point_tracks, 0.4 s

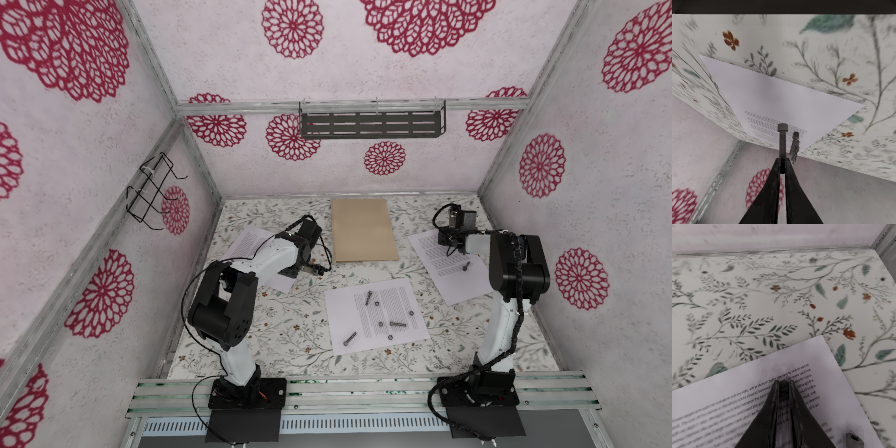R 425 37 1076, 7 -10 99, 100 6 -7, 12. L -170 127 921, -39 23 89, -25 91 -34, 6. Camera 880, -1 -63 -77
0: (457.5, 238.1, 0.957)
1: (442.0, 233.3, 1.077)
2: (450.5, 233.8, 1.075)
10: (294.0, 258.4, 0.815)
11: (283.3, 266.5, 0.917)
12: (285.8, 258.8, 0.926)

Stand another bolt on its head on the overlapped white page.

0: (457.3, 238.6, 0.958)
1: (443.7, 233.5, 1.078)
2: (449.0, 233.8, 1.076)
10: (290.7, 252.5, 0.855)
11: (274.6, 263.2, 0.943)
12: (277.5, 258.4, 0.954)
